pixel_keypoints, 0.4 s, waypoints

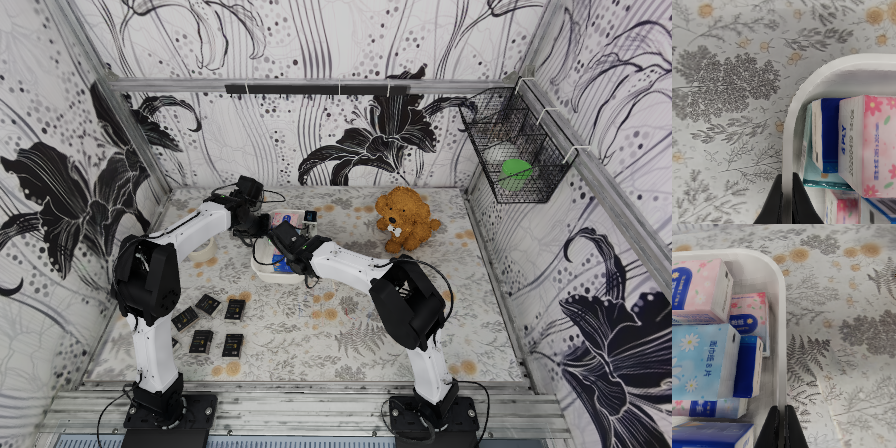R -74 75 925, 2 -7 100, 99 10 -2, 6. L -226 24 986, 11 25 96, 99 -2 -11, 6. Camera 888, 0 -63 -77

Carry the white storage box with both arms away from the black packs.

R459493603454492586460490590 L397469558409485554404486550
